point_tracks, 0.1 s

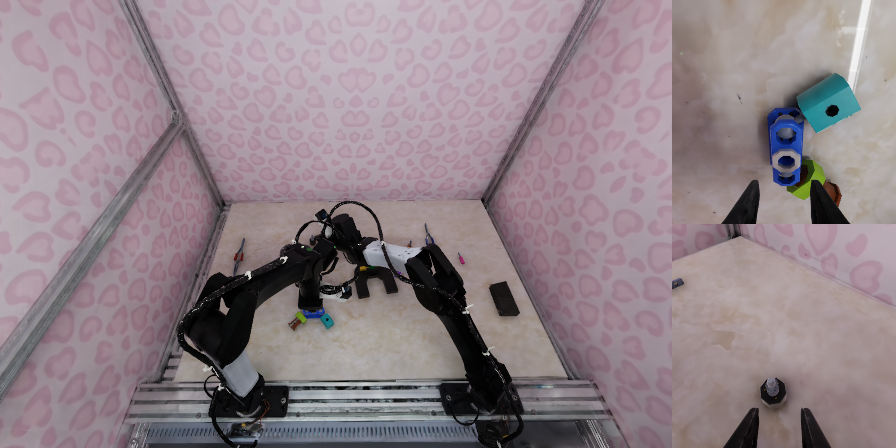R -57 43 1020, -60 -14 79, 72 -52 46, 27. L -71 245 854, 1 66 75, 2 75 -66, 35. Camera 872, -1 -66 -75
0: (340.4, 242.0, 0.925)
1: (315.4, 239.4, 1.009)
2: (325.2, 232.4, 1.031)
10: (309.7, 284.4, 0.764)
11: (312.5, 312.8, 0.836)
12: (313.1, 295.9, 0.872)

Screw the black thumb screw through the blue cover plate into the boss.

0: (339.9, 244.7, 0.930)
1: (315.0, 242.1, 1.014)
2: (324.3, 235.0, 1.035)
10: (309.6, 284.4, 0.764)
11: (312.4, 312.9, 0.836)
12: (313.1, 295.9, 0.872)
